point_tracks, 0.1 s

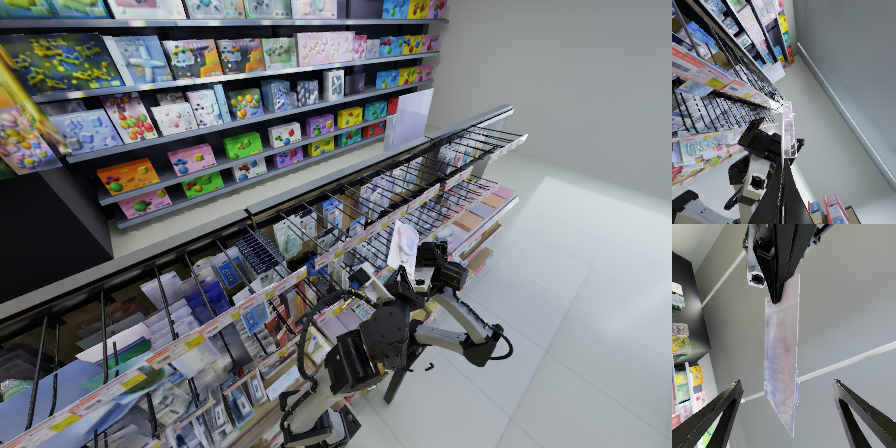R 203 58 631, -55 -39 -74, 82 -11 -56, 92. L 148 106 555, 29 -70 65, 46 -50 -74, 2. Camera 1082, 0 -77 -64
0: (427.3, 259.5, 0.719)
1: (394.0, 247.5, 0.662)
2: (437.5, 245.0, 0.600)
10: (394.1, 321.3, 0.477)
11: (404.3, 268.8, 0.547)
12: (398.0, 272.3, 0.563)

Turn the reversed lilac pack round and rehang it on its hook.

0: (424.0, 260.8, 0.726)
1: (389.1, 257.7, 0.666)
2: (431.5, 253.2, 0.601)
10: (390.9, 320.1, 0.483)
11: (403.1, 270.1, 0.555)
12: (394.6, 270.3, 0.566)
